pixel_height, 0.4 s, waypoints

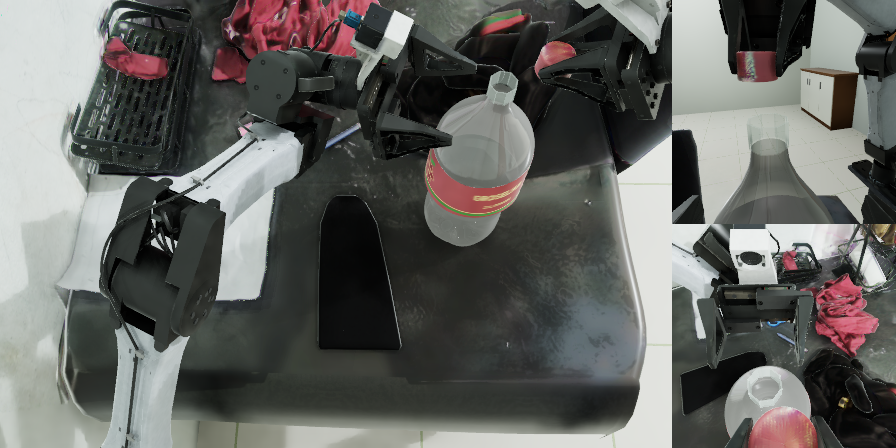R 177 493 392, -78 53 35, 38 -4 92, 34. L 87 569 403, 94 -11 -33, -33 2 -94, 93. Camera 870, -6 91 42, 100 7 0

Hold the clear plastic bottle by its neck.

R556071369494500499490 L452100293497498501501
